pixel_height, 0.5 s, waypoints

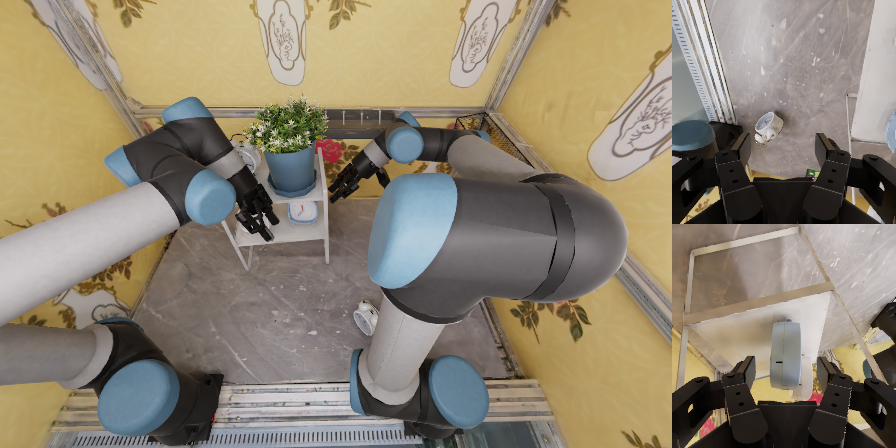R -5 530 574, -71 68 -18, 2 -23 -97, 56. L -156 473 389, 42 88 -23, 0 25 97, 59. Camera 799, 0 76 65, 100 -1 0

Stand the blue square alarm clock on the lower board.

R343185297500500500529 L271227327500500500501
